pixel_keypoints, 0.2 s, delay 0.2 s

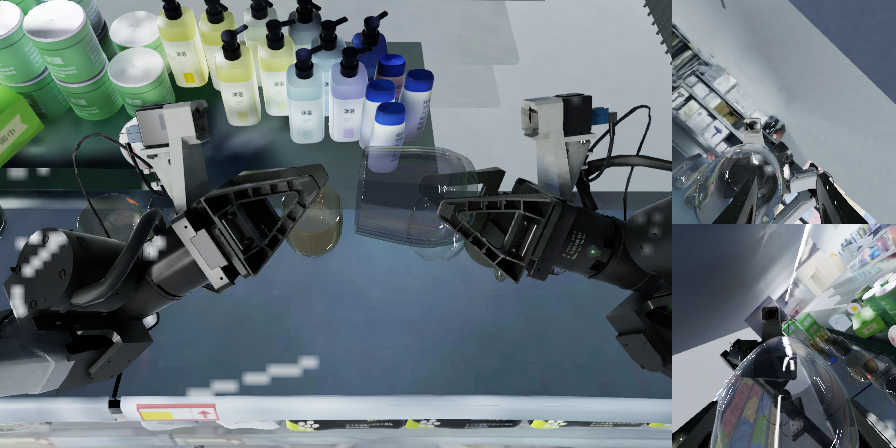R 90 -22 437, -95 -29 -9, 0 -29 96, 86. L -22 -31 396, 84 -47 -27, -14 30 -94, 43. Camera 709, 2 -49 -87

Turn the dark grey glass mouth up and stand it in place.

R736518490620482505597441469 L357549509465461507481432516
